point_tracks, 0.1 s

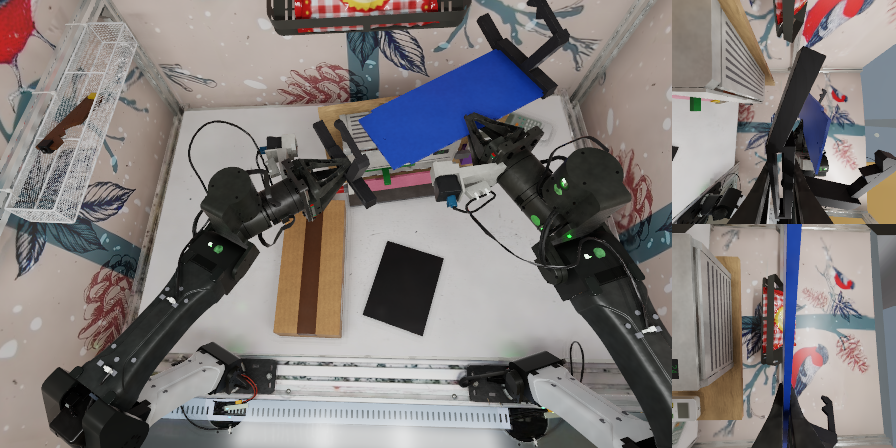R 202 -153 541, -47 -79 38, -8 -39 -92, 4. L 12 -89 590, 86 -48 17, -6 -43 -90, 20. Camera 853, -8 -39 -92
0: (526.6, 181.6, 0.496)
1: (470.2, 126.0, 0.552)
2: (474.4, 115.6, 0.530)
10: (277.6, 203.3, 0.570)
11: (343.1, 161.6, 0.572)
12: (344.2, 175.5, 0.608)

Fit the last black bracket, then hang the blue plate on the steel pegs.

0: (526.5, 181.6, 0.495)
1: (470.5, 125.2, 0.550)
2: (474.1, 116.4, 0.532)
10: (276.5, 200.5, 0.562)
11: (343.6, 161.2, 0.567)
12: (344.4, 168.1, 0.585)
